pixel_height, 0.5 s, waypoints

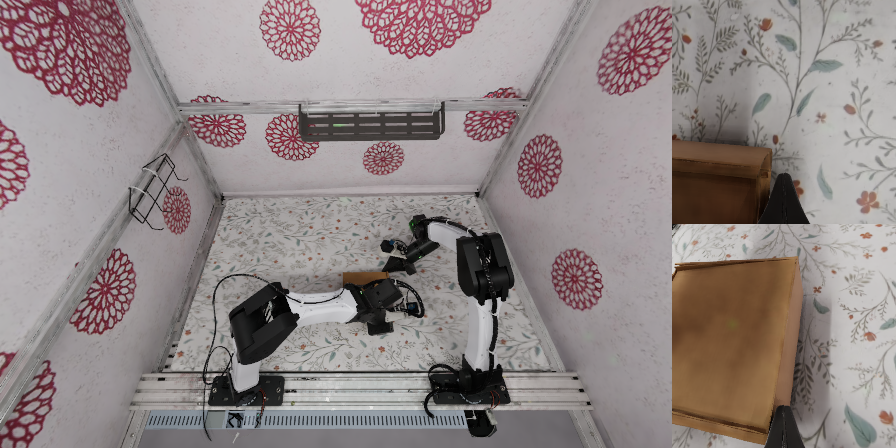R 151 837 474, -74 64 -21, -15 14 98, 0. L 137 850 305, 44 89 11, 6 9 -99, 0. Camera 891, -2 78 63, 100 2 0

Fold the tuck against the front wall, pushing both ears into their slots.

R385266048502500500500 L388326049501500499500
